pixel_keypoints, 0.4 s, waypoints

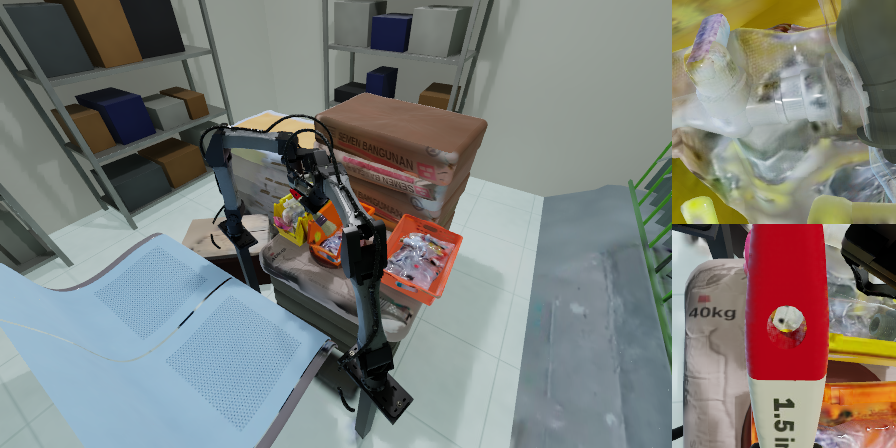R -91 -55 979, -37 32 87, 60 -63 49, 20. L -141 -109 1154, 7 65 76, 31 71 -63, 75. Camera 841, 0 -75 -66

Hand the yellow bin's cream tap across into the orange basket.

R475469494473503497476497487 L457405463465449478462437456
